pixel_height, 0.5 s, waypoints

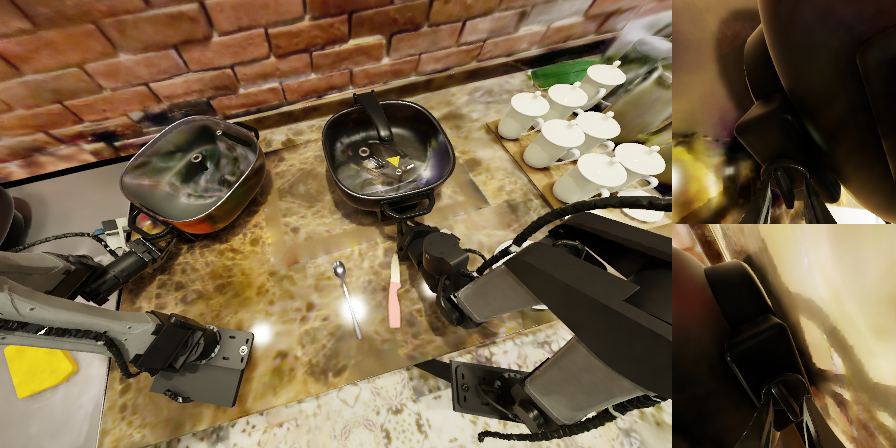R 139 534 262, -23 37 90, -24 88 -42, 24. L -465 532 238, 43 36 83, 59 -81 4, 24. Camera 567, -5 90 44, 100 6 0

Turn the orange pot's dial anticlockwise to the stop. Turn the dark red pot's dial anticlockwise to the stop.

R402221035513483453499 L173236034481484460499
